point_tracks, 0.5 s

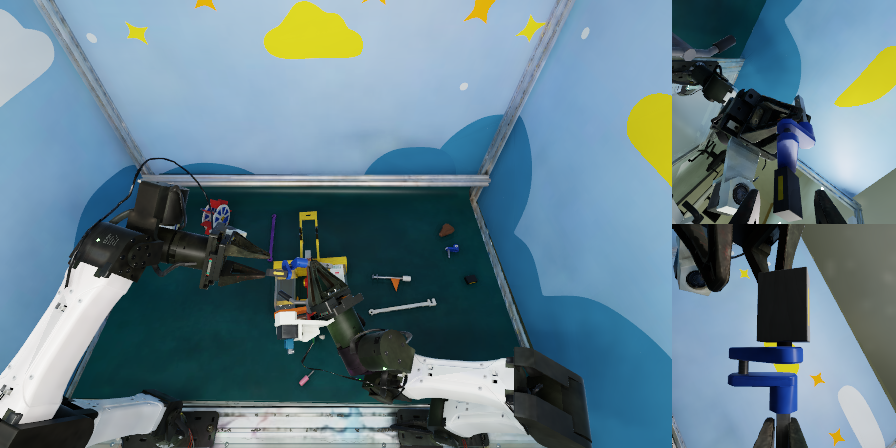R -38 80 586, -46 -88 14, 45 -37 -81, 7. L -132 71 564, 95 24 20, 29 -92 -28, 34. Camera 871, 0 -63 -78
0: (345.5, 329.0, 0.569)
1: (312.0, 269.8, 0.597)
2: (318.1, 266.0, 0.575)
10: (189.1, 249.5, 0.540)
11: (264.1, 250.9, 0.557)
12: (257.4, 277.9, 0.572)

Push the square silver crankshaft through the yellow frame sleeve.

0: (345.4, 329.1, 0.569)
1: (312.4, 269.5, 0.594)
2: (316.9, 266.7, 0.577)
10: (197.9, 247.0, 0.542)
11: (272.3, 249.4, 0.559)
12: (265.0, 276.3, 0.574)
